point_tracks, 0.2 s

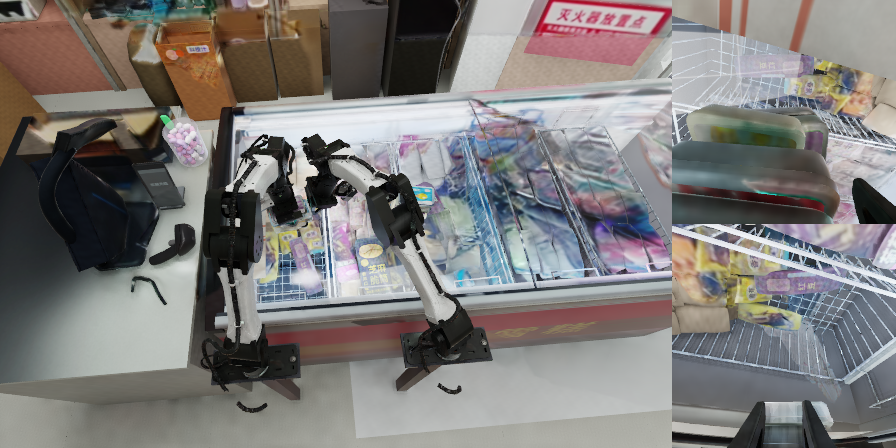R -68 -48 1117, -33 54 78, 34 83 -43, 26. L -136 -40 1071, 11 43 90, -34 -83 44, 91. Camera 956, -2 -49 -87
0: (325.6, 182.7, 1.024)
1: (310.9, 201.7, 1.127)
2: (315.8, 214.2, 1.107)
10: (278.0, 188.6, 0.963)
11: (282.9, 194.6, 1.095)
12: (294.1, 226.4, 1.047)

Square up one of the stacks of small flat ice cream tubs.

0: (325.6, 182.7, 1.024)
1: (310.9, 201.6, 1.127)
2: (315.8, 214.3, 1.107)
10: (277.0, 187.2, 0.957)
11: (281.8, 193.4, 1.089)
12: (293.2, 225.5, 1.040)
